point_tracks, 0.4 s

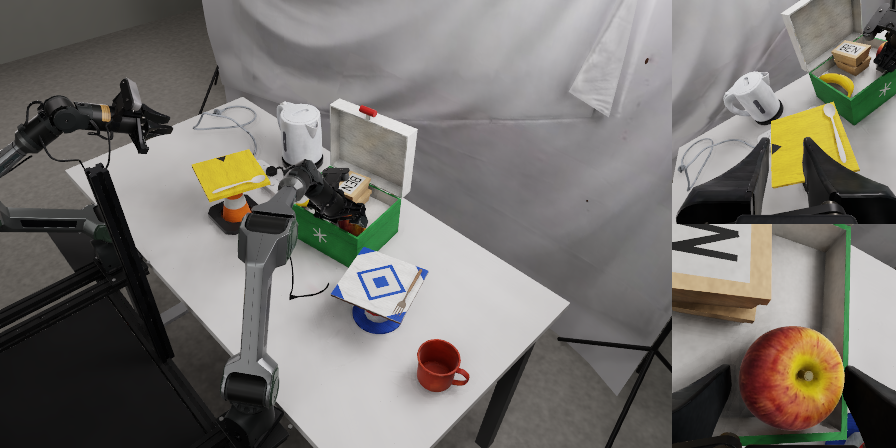R 34 -10 1361, 50 45 74, 79 12 -60, 86. L -401 -233 1253, 74 -2 67, 36 85 -37, 26. Camera 1037, 0 -74 -68
0: (324.9, 197.1, 1.272)
1: (332.9, 217.7, 1.393)
2: (366.5, 222.4, 1.329)
10: (112.0, 118.7, 1.173)
11: (166.9, 132.1, 1.245)
12: (162.2, 116.6, 1.262)

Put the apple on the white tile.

0: (326.1, 196.6, 1.272)
1: (334.2, 216.6, 1.393)
2: (367.4, 221.5, 1.331)
10: (111.9, 118.7, 1.173)
11: (166.8, 132.1, 1.244)
12: (162.1, 116.7, 1.262)
